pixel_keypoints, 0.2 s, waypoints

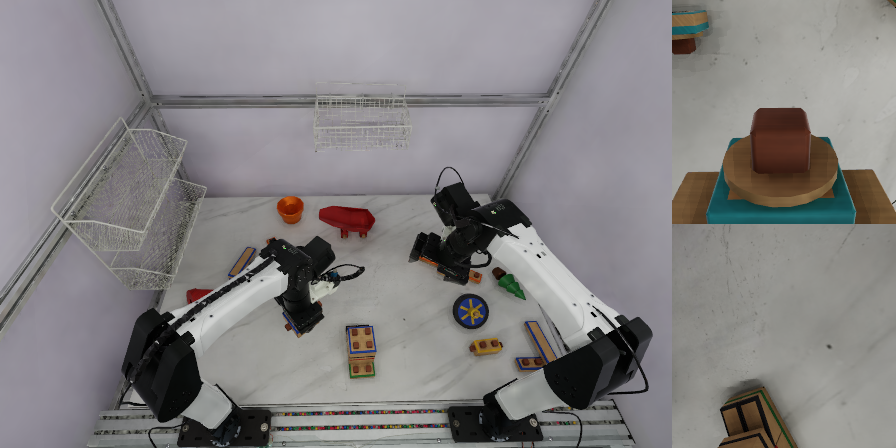R 219 104 763, -21 46 86, 88 47 -4, 87. L -84 224 773, -1 64 77, 63 60 -49, 63. Camera 878, 0 -65 -76

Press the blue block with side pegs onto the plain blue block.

R628532502581541507618572509 L477600480482649493474626471
